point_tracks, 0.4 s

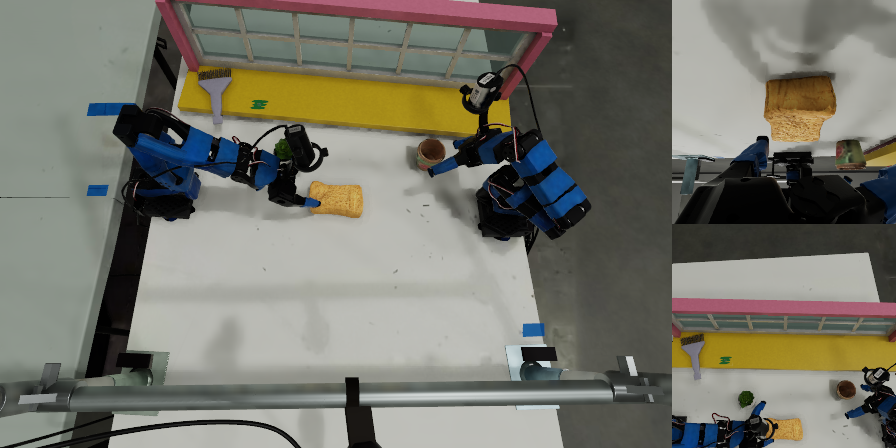R 231 -147 683, -37 -17 91, 80 -56 22, 91. L -41 -58 662, 73 30 61, 11 -94 33, 91. Camera 668, 2 -33 -94
0: (502.5, 147.3, 0.573)
1: (432.5, 164.2, 0.670)
2: (473.1, 135.1, 0.695)
10: (260.4, 168.6, 0.589)
11: (318.1, 168.1, 0.681)
12: (310.5, 220.9, 0.644)

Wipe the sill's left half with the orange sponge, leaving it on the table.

10: (264.5, 171.1, 0.592)
11: (320.6, 170.7, 0.686)
12: (313.0, 223.6, 0.648)
